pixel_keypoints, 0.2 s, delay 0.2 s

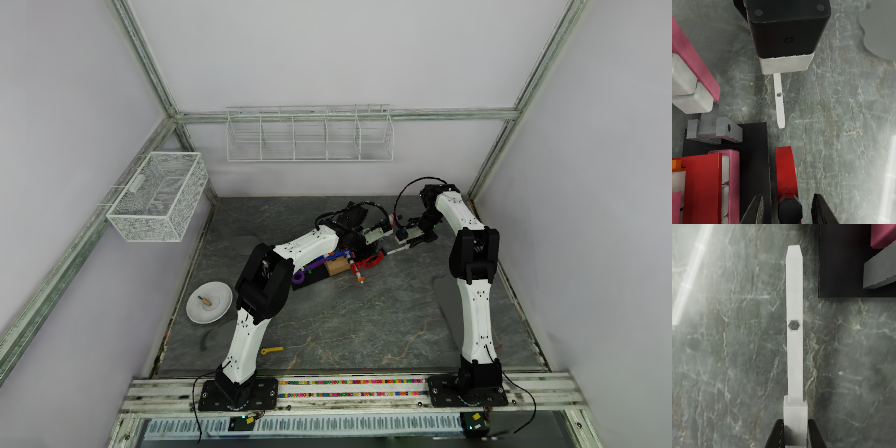R 277 73 1003, -30 69 66, -41 -71 56, 12. L 127 85 912, 62 29 73, 33 75 -58, 29. Camera 871, 1 -64 -77

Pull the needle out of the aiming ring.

R591496500576533504573527497 L518524501542549497535528504
